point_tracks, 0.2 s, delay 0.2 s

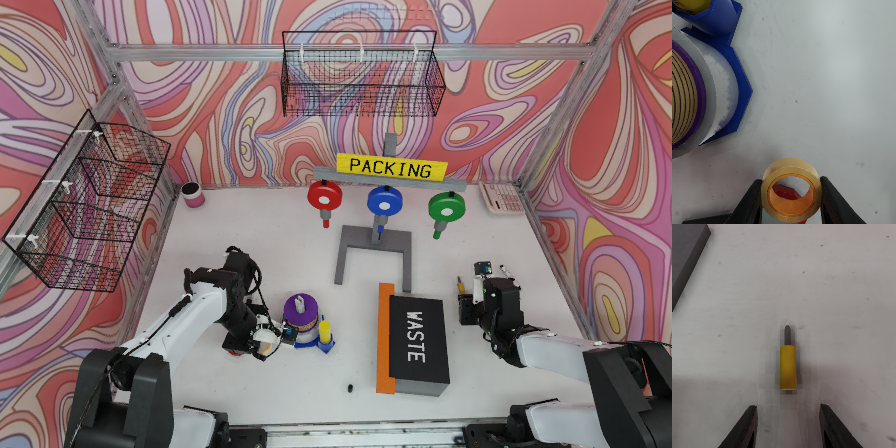R 332 184 919, -2 -17 99, 100 -2 1, 41. L -164 264 810, 24 65 72, -24 76 -61, 37. Camera 872, 0 -63 -78
0: (489.7, 317.9, 0.801)
1: (456.9, 298.0, 0.919)
2: (481.3, 297.4, 0.920)
10: (237.7, 318.5, 0.723)
11: (256.7, 356.8, 0.792)
12: (266.1, 331.9, 0.827)

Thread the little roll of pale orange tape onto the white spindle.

0: (489.7, 317.9, 0.801)
1: (456.7, 297.9, 0.919)
2: (481.4, 297.4, 0.919)
10: (240.5, 310.9, 0.707)
11: (260.3, 346.7, 0.780)
12: (264.1, 338.1, 0.793)
